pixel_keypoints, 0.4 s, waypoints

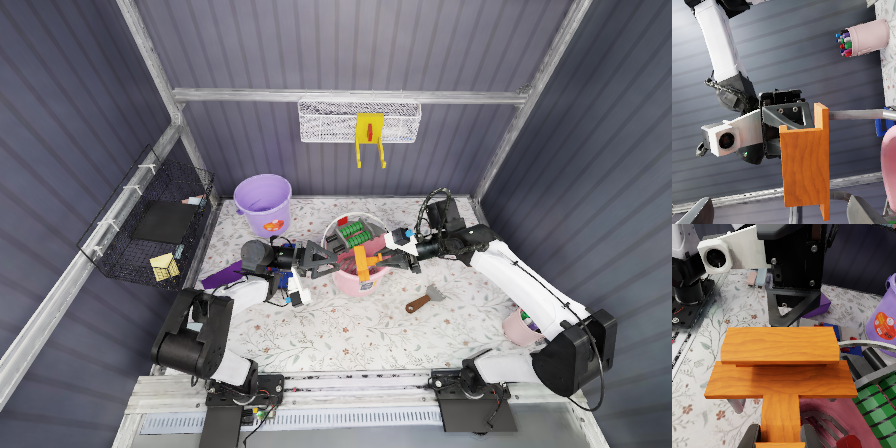R 114 89 701, -91 28 30, -11 -86 49, 22. L -8 97 682, 99 8 -15, 10 43 89, 74. Camera 878, 1 -64 -76

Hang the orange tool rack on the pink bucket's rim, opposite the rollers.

R591532488544556488542545472 L452551503500568506496547499
